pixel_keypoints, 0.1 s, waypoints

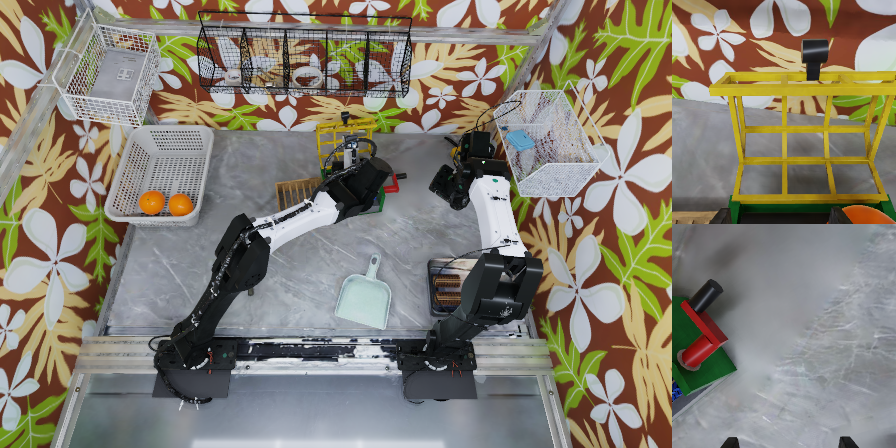R 277 -86 966, -12 6 99, 83 55 7, 45. L 25 -177 982, -19 -67 72, 98 -13 14, 45. Camera 981, 2 -49 -87

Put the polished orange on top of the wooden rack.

R624441500592441499614463500 L514453475518410478491415479
